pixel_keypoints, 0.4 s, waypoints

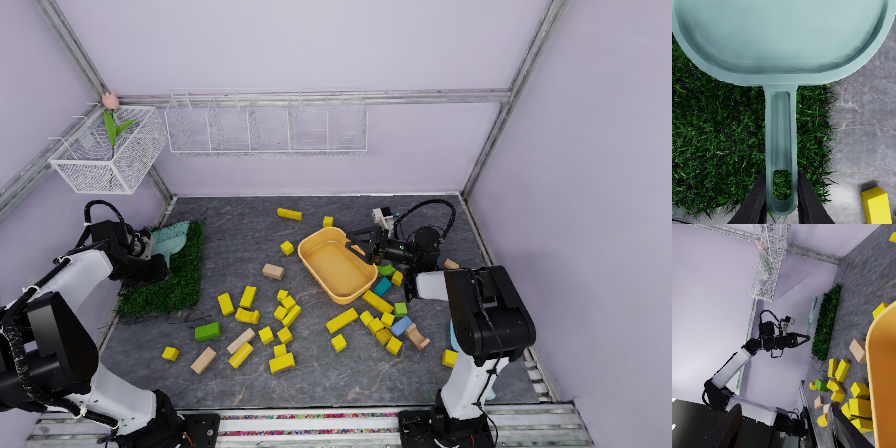R 36 43 732, -97 -22 12, 1 45 89, 59. L -482 144 804, 4 29 96, 95 -31 5, 20. Camera 790, -1 -64 -77

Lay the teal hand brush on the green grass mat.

R560541500515514495513535504 L306575549333588538326591537
